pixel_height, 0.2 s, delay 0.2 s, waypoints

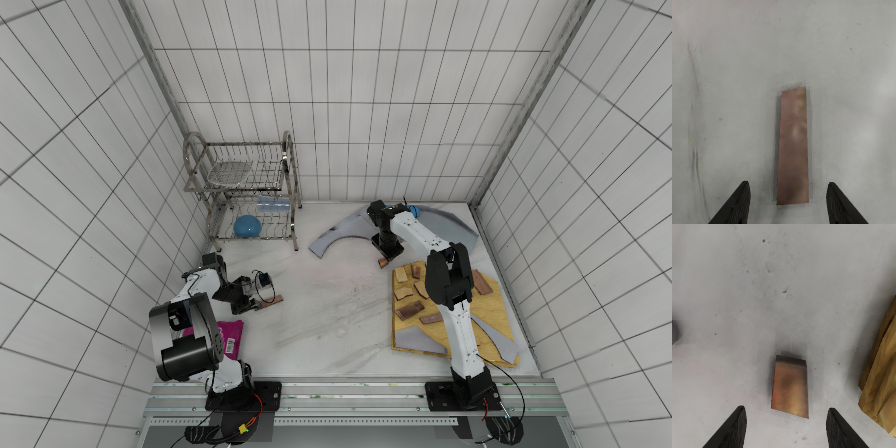R 185 843 551, 11 99 9, 54 2 -84, 49. L -260 846 380, 46 87 20, 37 2 -93, 52. Camera 892, 0 77 64, 100 0 0

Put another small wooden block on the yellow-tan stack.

R386256043499500498499 L259301042497500497499
